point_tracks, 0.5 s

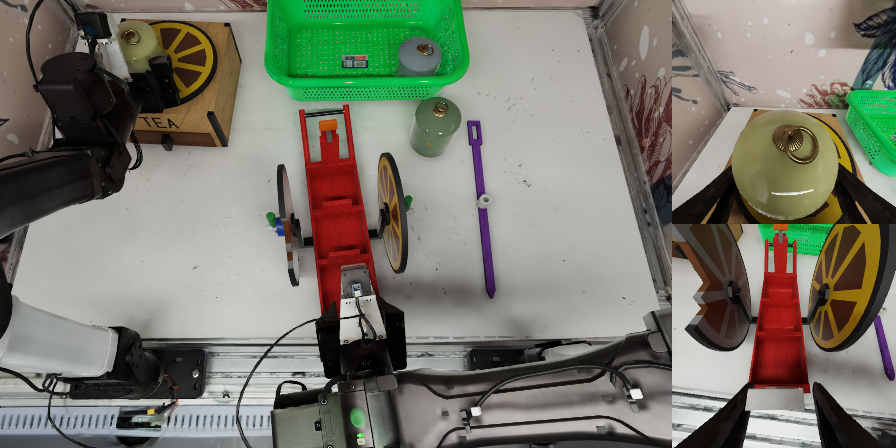R 30 118 574, -6 -43 90, 99 -12 0, 56. L -317 -258 663, -3 -78 63, 100 -4 0, 87. Camera 700, 0 -34 -94
0: (368.4, 374.6, 0.465)
1: (330.3, 312.6, 0.574)
2: (384.6, 305.8, 0.574)
10: (116.1, 108.8, 0.588)
11: (171.9, 62.5, 0.663)
12: (105.4, 64.8, 0.663)

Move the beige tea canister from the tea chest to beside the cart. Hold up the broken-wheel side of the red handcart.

0: (365.9, 370.0, 0.468)
1: (326.6, 309.3, 0.575)
2: (379.7, 302.4, 0.577)
10: (121.8, 102.6, 0.607)
11: (175.5, 59.2, 0.683)
12: (110.8, 61.6, 0.683)
